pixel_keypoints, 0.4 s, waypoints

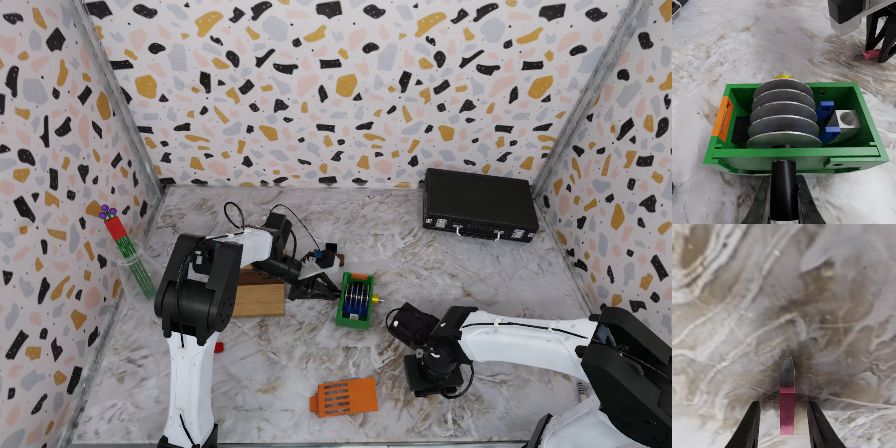R 182 334 821, -3 65 76, 99 -6 9, 34. L -10 159 922, 84 45 31, -15 73 -67, 18. Camera 848, 3 -66 -75

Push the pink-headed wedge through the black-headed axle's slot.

R600707500583742501592741497 L451570500495610502497594497
